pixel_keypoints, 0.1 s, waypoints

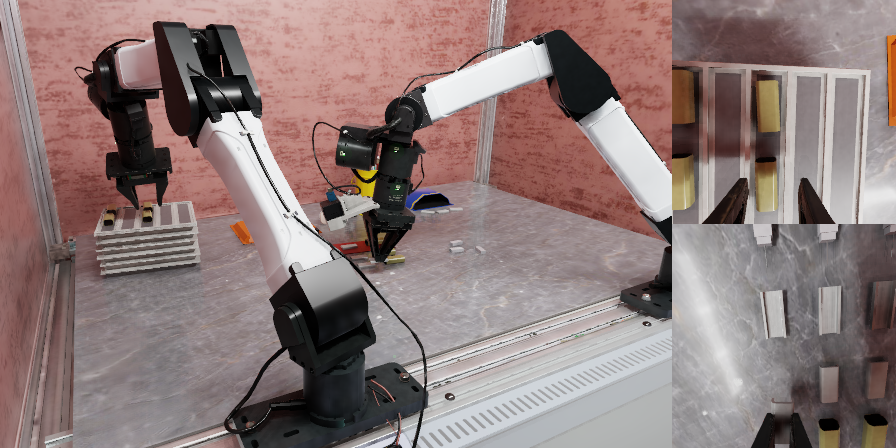R 76 52 841, -15 94 30, -21 -33 92, 13. L -340 -42 867, -9 74 66, 94 -15 30, 37. Camera 360, 0 -95 -32

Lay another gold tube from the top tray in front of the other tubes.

R552460499543564498537555492 L299388503326468505289473500
